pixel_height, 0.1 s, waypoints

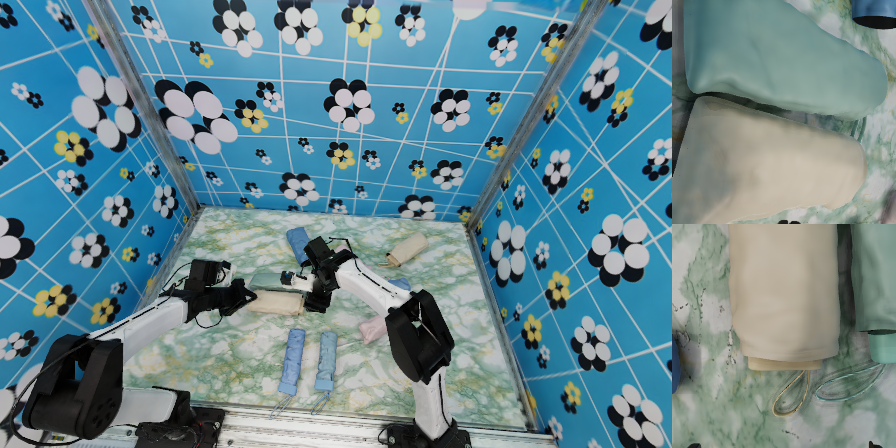R -58 785 403, -36 93 10, 15 -5 99, 70. L -236 788 406, 56 72 41, 71 -68 21, 0. Camera 874, 1 74 67, 100 -2 0

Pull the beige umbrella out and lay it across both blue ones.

R309299077495496505501 L253297085500500500500
